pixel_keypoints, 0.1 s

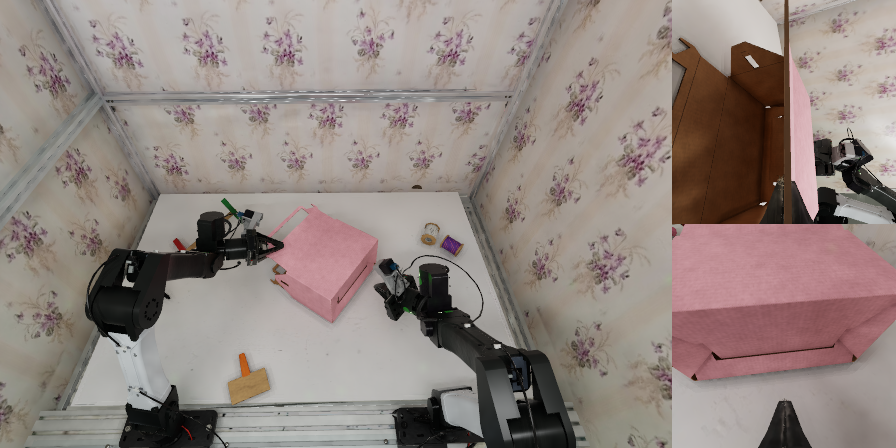R 111 169 884, -63 -13 76, 68 -57 46, 0. L -156 60 930, 95 -5 32, 26 -48 -84, 3. Camera 885, 1 -65 -76

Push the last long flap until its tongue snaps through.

R593602471558580492565575490 L403524455449526474447528468
